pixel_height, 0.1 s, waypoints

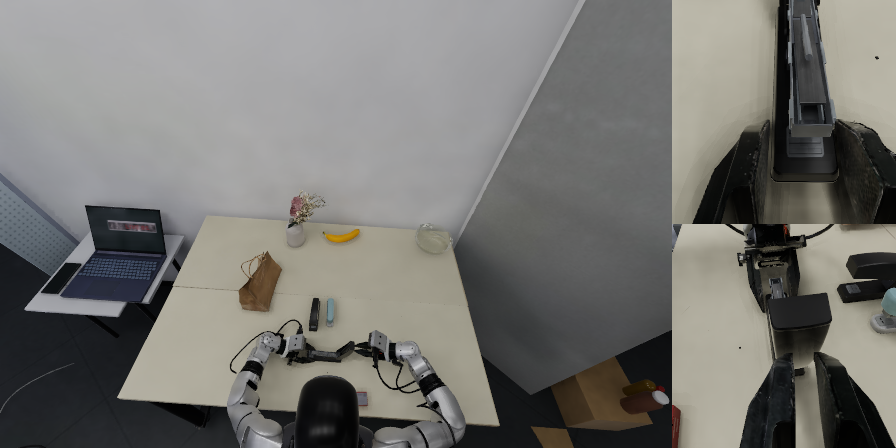R 93 954 334, -89 40 19, 21 0 98, 8. L -58 1048 344, 86 50 -6, -6 -1 -100, 32. Camera 1057, 2 74 68, 100 -2 0

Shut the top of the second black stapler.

R350347113499502502501 L312355009500501500468
